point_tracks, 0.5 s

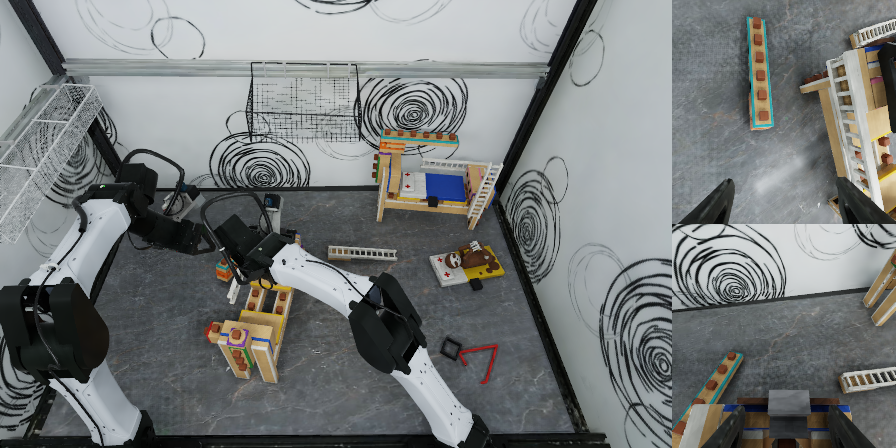R -134 21 921, 12 -31 94, 99 12 -9, 56. L -314 47 881, 42 36 83, 87 10 -48, 72. Camera 897, 1 -64 -77
0: (263.7, 252.3, 0.808)
1: (263.2, 230.9, 0.924)
2: (294.7, 234.8, 0.917)
10: (153.8, 226.2, 0.780)
11: (211.5, 247.7, 0.858)
12: (182.7, 242.5, 0.903)

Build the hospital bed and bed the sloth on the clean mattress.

0: (263.6, 244.6, 0.762)
1: (260.3, 227.3, 0.880)
2: (293.5, 229.9, 0.876)
10: (142.8, 231.6, 0.841)
11: (186.1, 257.2, 0.928)
12: (169.6, 255.4, 0.947)
